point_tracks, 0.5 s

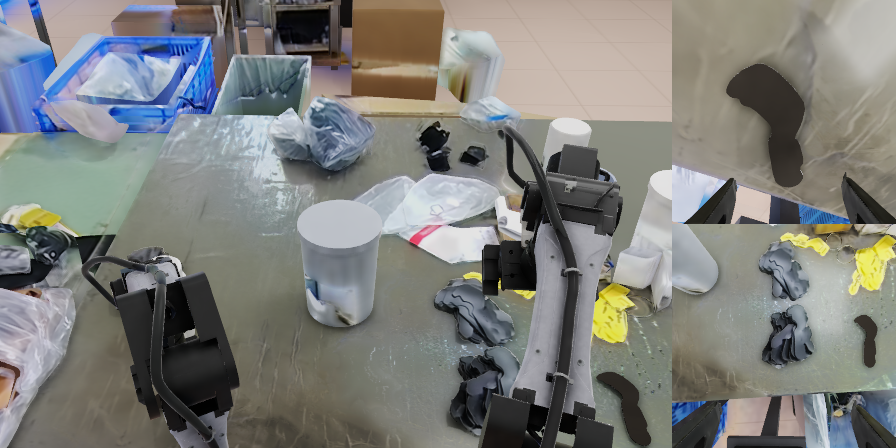R 259 90 801, 7 43 90, 99 4 -10, 92. L -254 279 956, 2 81 59, 89 -28 35, 74. Camera 856, 0 -80 -59
0: (549.4, 256.3, 0.693)
1: (485.1, 287.7, 0.807)
2: (569.7, 292.3, 0.795)
10: (165.6, 345.4, 0.886)
11: (207.5, 385.7, 0.973)
12: (150.5, 407.6, 0.940)

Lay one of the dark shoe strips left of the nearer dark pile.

10: (164.4, 351.9, 0.894)
11: (204.7, 391.7, 0.981)
12: (149.3, 414.0, 0.946)
